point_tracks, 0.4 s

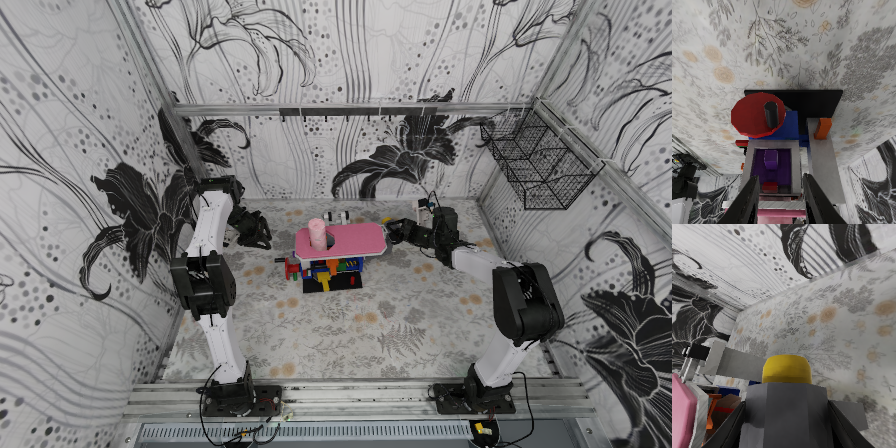R 195 14 942, -67 -22 71, 65 28 71, 57. L -209 55 866, 46 55 70, -7 -76 65, 31. Camera 895, -1 -64 -77
0: (427.4, 237.4, 0.857)
1: (388.9, 224.9, 0.915)
2: (400.6, 231.2, 0.969)
10: (240.1, 220.0, 0.783)
11: (268.1, 235.5, 0.883)
12: (266.7, 248.7, 0.850)

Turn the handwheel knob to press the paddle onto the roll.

0: (425.5, 239.0, 0.866)
1: (390.6, 229.2, 0.939)
2: (396.1, 232.1, 0.964)
10: (237.1, 219.8, 0.777)
11: (264.2, 237.1, 0.876)
12: (262.5, 250.4, 0.841)
